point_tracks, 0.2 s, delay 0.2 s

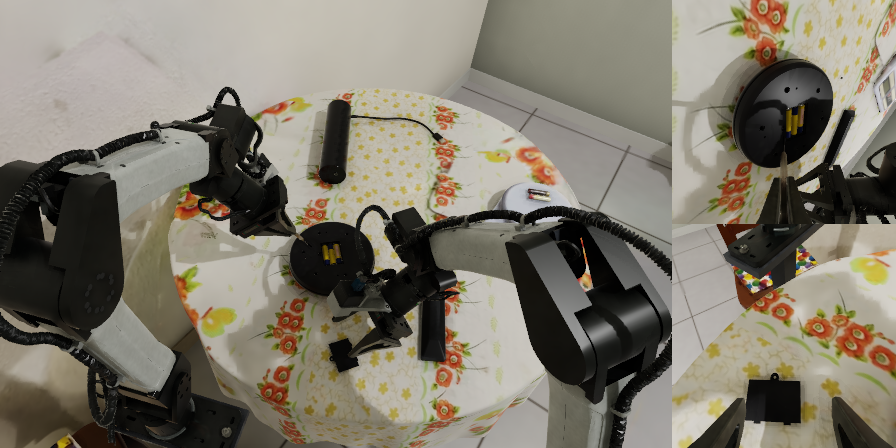R 18 177 713, -73 62 27, -38 -71 60, 62. L -81 9 756, 54 46 70, 83 -42 -36, 5. Camera 712, 0 -62 -78
0: (405.4, 290.7, 0.680)
1: (357.8, 356.6, 0.688)
2: (337.8, 313.0, 0.737)
10: (239.5, 193.1, 0.672)
11: (294.2, 226.0, 0.752)
12: (282.7, 232.1, 0.761)

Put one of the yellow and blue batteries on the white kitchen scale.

0: (399.6, 223.9, 0.705)
1: (341.9, 276.7, 0.723)
2: (333.8, 236.4, 0.773)
10: (239.5, 193.1, 0.672)
11: (293.1, 226.6, 0.753)
12: (283.8, 231.5, 0.760)
